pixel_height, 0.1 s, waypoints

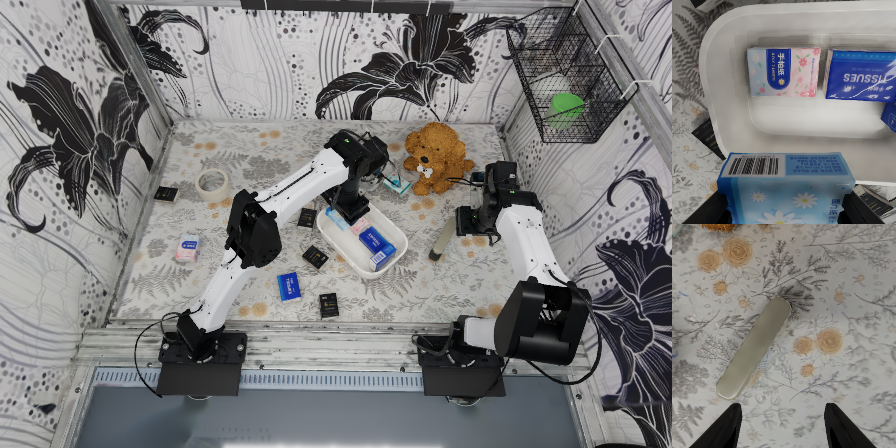R 345 803 463, 5 94 35, 100 -5 -2, 57. L 27 809 504, -3 100 6, 66 6 -75, 66. Camera 940, 1 86 50, 100 -1 0

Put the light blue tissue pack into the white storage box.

R471226137500500499501 L342215118502499504490
